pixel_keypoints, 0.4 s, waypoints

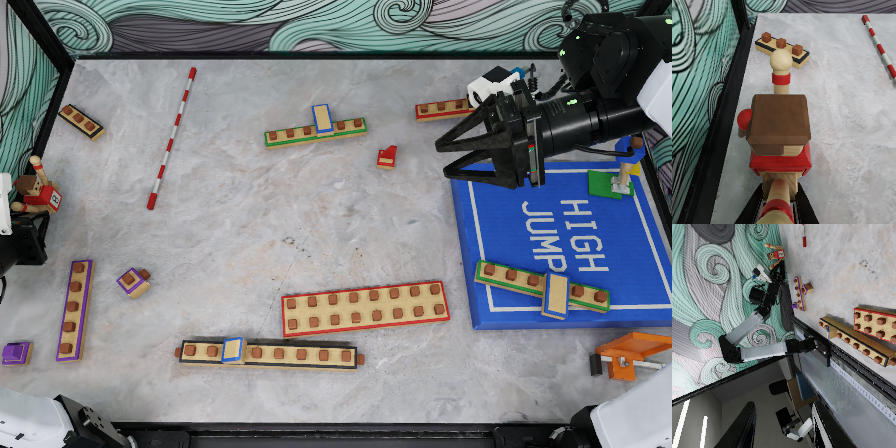R 127 -74 518, -93 24 27, 36 60 72, 41. L -487 -11 761, 2 -51 86, 100 1 -1, 21. Camera 717, 0 -45 -89

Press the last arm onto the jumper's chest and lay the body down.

R728352500608368497619430503 L161560524216497519201496520
